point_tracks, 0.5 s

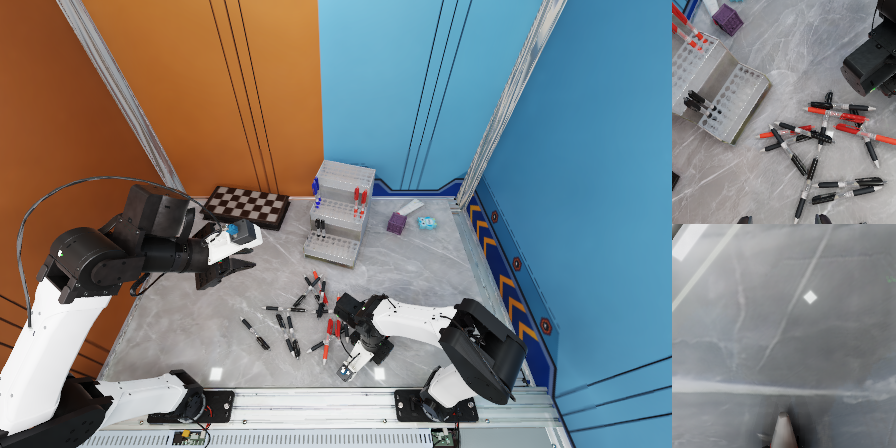R 98 364 824, 5 67 74, -71 -50 50, 10. L -170 66 565, 63 14 77, 26 89 -37, 28. Camera 878, 0 -65 -76
0: (372.6, 337.0, 0.735)
1: (374.8, 357.3, 0.816)
2: (366.7, 349.6, 0.831)
10: (184.0, 254.4, 0.472)
11: (249.6, 269.9, 0.556)
12: (245.9, 246.7, 0.573)

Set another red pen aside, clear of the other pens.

0: (370.6, 335.0, 0.736)
1: (372.8, 355.8, 0.818)
2: (361.9, 345.3, 0.836)
10: (183.9, 254.5, 0.473)
11: (249.5, 270.0, 0.556)
12: (245.9, 246.7, 0.574)
